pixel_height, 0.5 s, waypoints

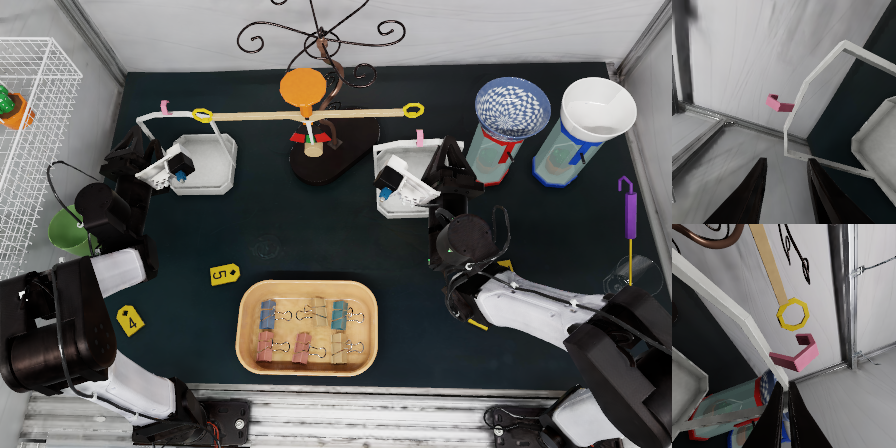R 132 632 394, 6 -12 99, 33 -93 -14, 4. L -391 690 467, 3 1 100, 34 94 -2, 38. Camera 876, -6 92 39, 100 7 0

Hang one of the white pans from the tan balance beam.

R442140247490499503496 L145140186500500500499
